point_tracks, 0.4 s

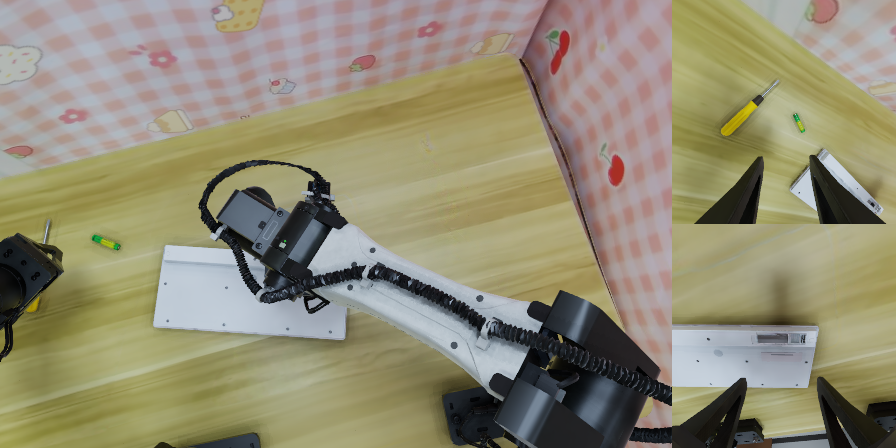R -30 74 689, -1 22 98, 100 6 0, 73. L -385 55 646, -7 -19 98, 71 -69 -9, 47. Camera 758, 0 -22 -98
0: (311.1, 265.9, 0.571)
1: (281.1, 275.6, 0.689)
2: (348.3, 279.5, 0.688)
10: (-17.9, 297.2, 0.528)
11: (57.3, 248.3, 0.643)
12: (23.1, 283.7, 0.649)

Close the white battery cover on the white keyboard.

0: (311.0, 271.1, 0.592)
1: (281.9, 279.9, 0.709)
2: (347.5, 283.7, 0.708)
10: (-17.9, 297.3, 0.530)
11: (57.5, 248.2, 0.644)
12: (23.2, 283.7, 0.650)
